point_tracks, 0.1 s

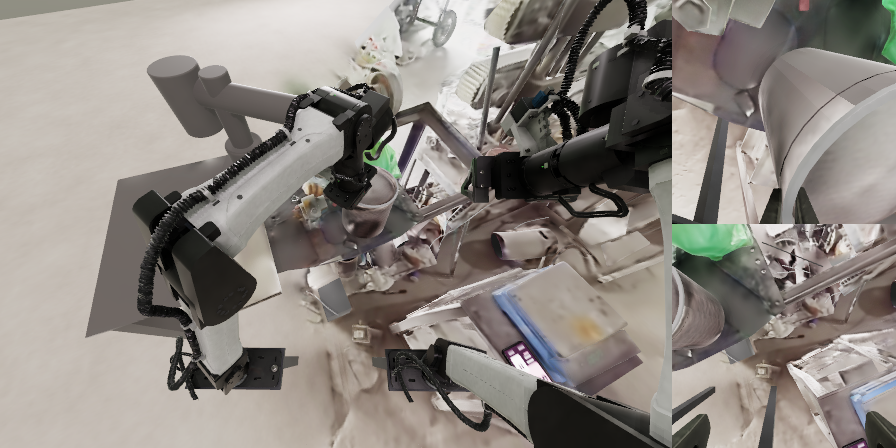R 278 -63 383, 3 5 100, 100 0 -3, 94. L 41 -56 513, 15 34 93, 60 -78 19, 8. Camera 599, 0 -52 -86
0: (563.5, 167.8, 0.263)
1: (461.3, 188.6, 0.385)
2: (527.2, 188.4, 0.382)
10: (348.6, 171.2, 0.401)
11: (357.0, 195.7, 0.515)
12: (350.0, 204.6, 0.510)

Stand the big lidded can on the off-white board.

0: (563.6, 167.8, 0.263)
1: (461.3, 188.6, 0.384)
2: (527.2, 188.4, 0.382)
10: (345.9, 177.9, 0.384)
11: (353.7, 203.2, 0.497)
12: (348.8, 210.0, 0.493)
